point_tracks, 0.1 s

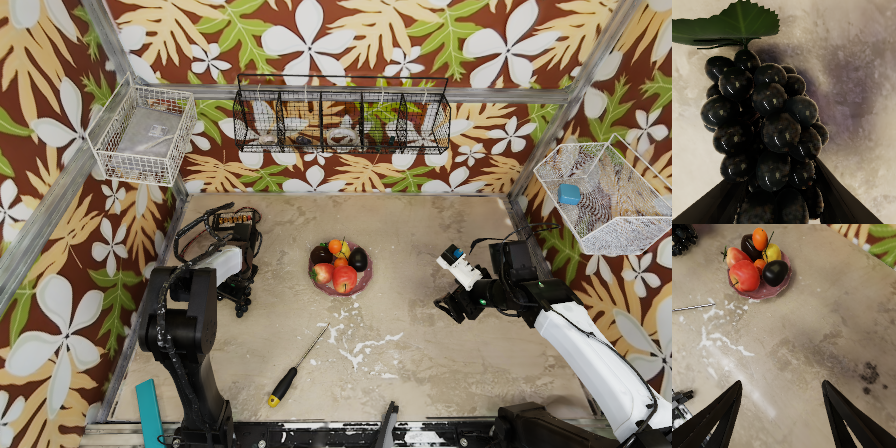R 263 159 796, -42 17 89, 73 -52 44, 83. L -275 179 960, -27 46 84, 34 -77 53, 62. Camera 885, 1 -63 -78
0: (492.4, 293.5, 0.689)
1: (436.1, 306.9, 0.773)
2: (462.3, 279.7, 0.819)
10: (238.7, 273.4, 0.859)
11: (244.5, 275.7, 0.982)
12: (230.0, 301.2, 0.938)

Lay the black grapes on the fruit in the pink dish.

0: (492.3, 293.5, 0.689)
1: (436.1, 307.0, 0.773)
2: (462.3, 279.7, 0.819)
10: (237.7, 263.7, 0.818)
11: (245.7, 268.9, 0.941)
12: (229.2, 292.6, 0.900)
